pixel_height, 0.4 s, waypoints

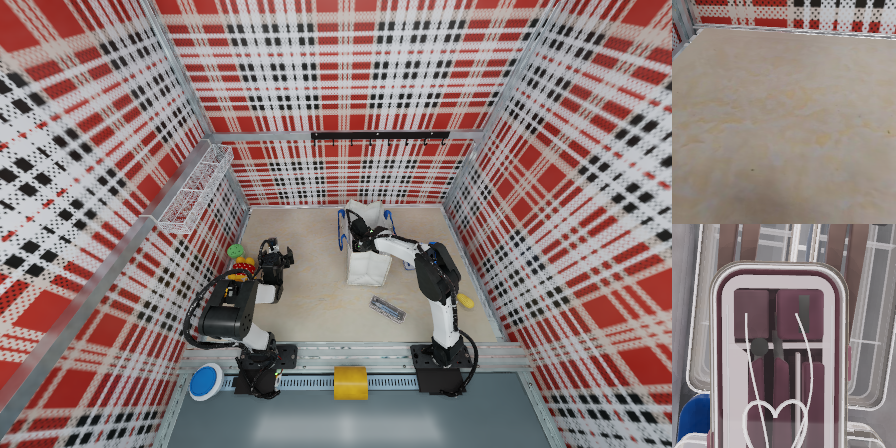R 113 828 536, -3 91 41, 100 0 7, 52. L -265 787 509, -20 32 93, 98 3 20, 91. Camera 895, -1 77 64, 100 1 0

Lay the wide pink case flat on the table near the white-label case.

R363247092503501500488 L277251108500500500500
